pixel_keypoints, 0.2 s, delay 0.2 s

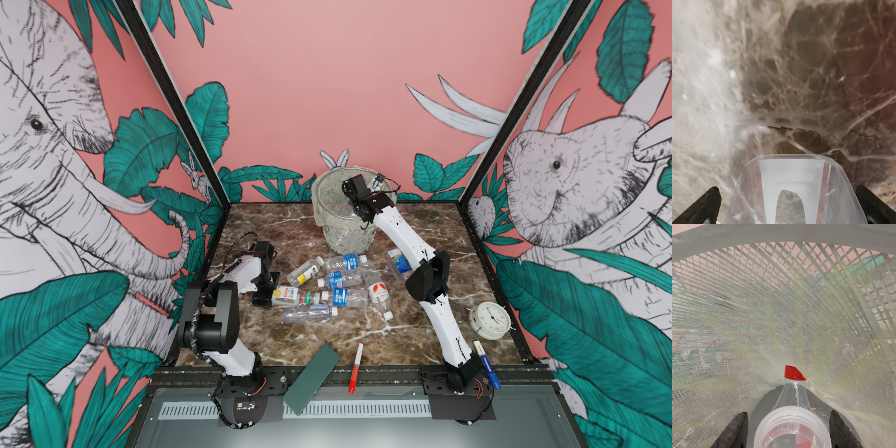R 113 -92 941, 18 -23 96, 84 53 -3, 49. L -238 262 901, 1 64 77, 9 -76 64, 82. Camera 890, 0 -63 -78

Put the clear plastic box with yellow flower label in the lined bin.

R527470496521454496538470497 L428585499437592493431625503
